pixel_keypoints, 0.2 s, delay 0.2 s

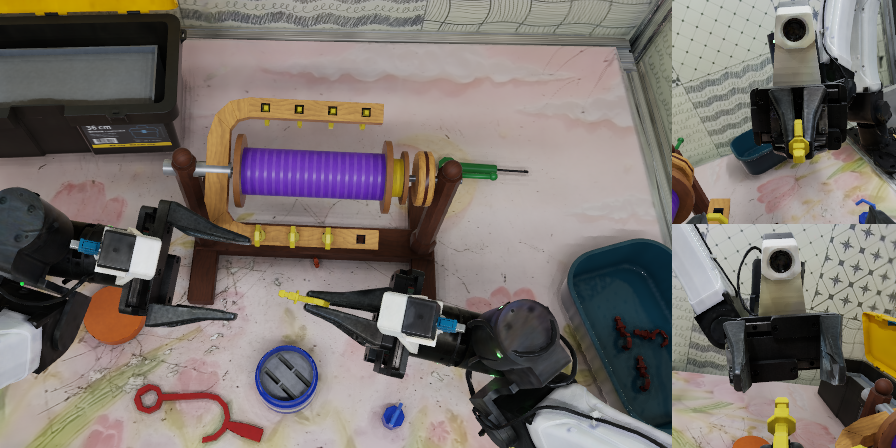R -16 76 616, -96 -25 -11, 22 -95 20, 5. L -103 50 615, 98 16 -8, -17 97 -15, 66. Camera 843, 4 -43 -90

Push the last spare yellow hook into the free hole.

R607668488488620519494592521 L260568510371664527385529508
